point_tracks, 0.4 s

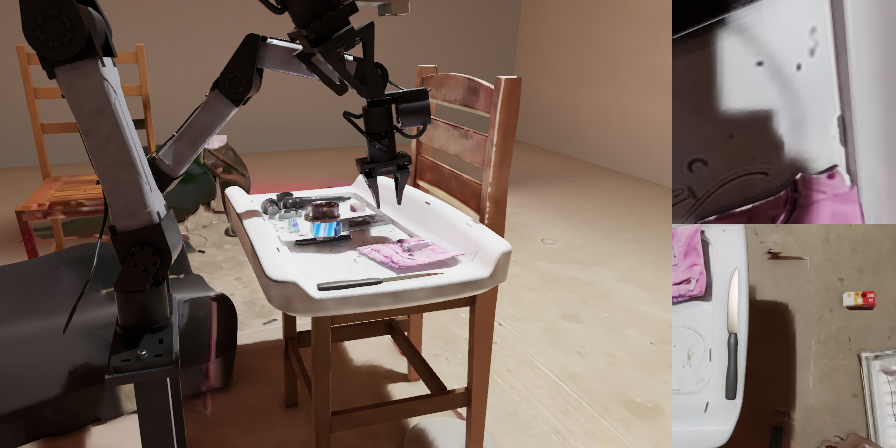R 20 -170 660, 47 80 38, 29 27 -92, 92. L 105 -49 1097, 14 93 35, 98 -18 8, 41. Camera 345, -1 -96 -28
0: (304.3, -9.2, 0.614)
1: (339.1, 83.8, 0.711)
2: (368.4, 86.9, 0.608)
10: (381.2, 142.1, 1.055)
11: (402.4, 197.4, 1.099)
12: (373.3, 202.6, 1.094)

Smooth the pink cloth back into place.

0: (304.1, -9.3, 0.614)
1: (339.0, 83.7, 0.711)
2: (368.2, 86.7, 0.608)
10: (391.3, 167.4, 1.076)
11: (410.4, 221.1, 1.116)
12: (388.9, 225.9, 1.112)
